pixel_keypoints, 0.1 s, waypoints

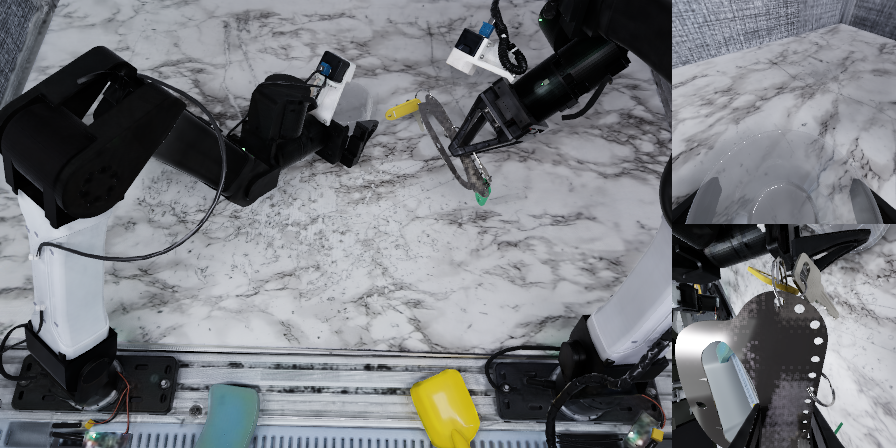R 160 -97 667, -71 49 50, 52 -12 85, 32. L 17 -173 824, 59 -45 67, 78 55 -31, 93. Camera 707, -1 -47 -88

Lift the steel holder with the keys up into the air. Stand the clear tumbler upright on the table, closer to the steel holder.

R715294501625384521630384480 L462374501541363501481308502
